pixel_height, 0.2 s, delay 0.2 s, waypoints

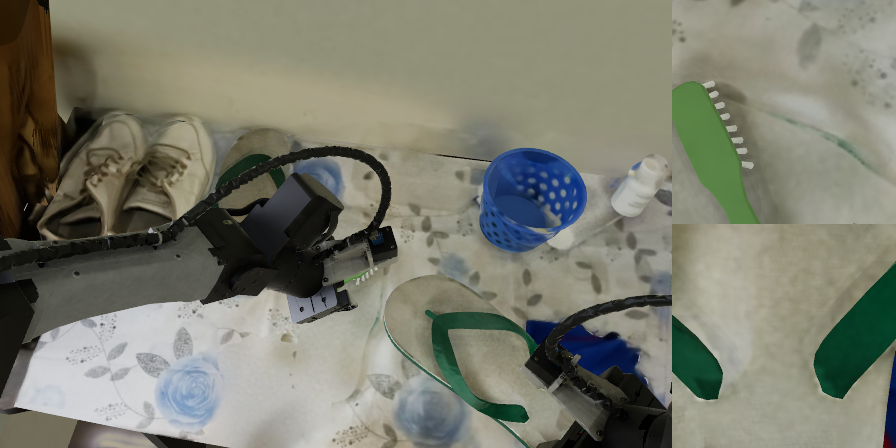R 242 681 169, -28 89 35, 68 -8 73, 73. L 10 738 355, 51 83 21, 24 10 -97, 49. Camera 799, 0 85 52, 100 0 0

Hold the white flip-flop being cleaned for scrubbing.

R567424119500500500459 L352285094534535475501
